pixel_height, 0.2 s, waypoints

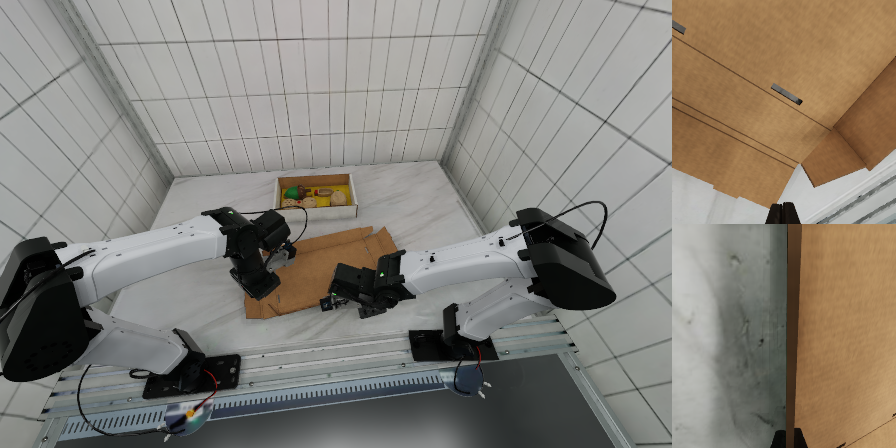R 67 643 318, -10 89 45, -24 -46 85, 2. L -181 593 293, 0 100 -1, 76 -1 -66, 0. Camera 675, 0 75 66, 100 0 0

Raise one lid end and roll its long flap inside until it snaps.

R361294032499499500498 L261281100508529490500
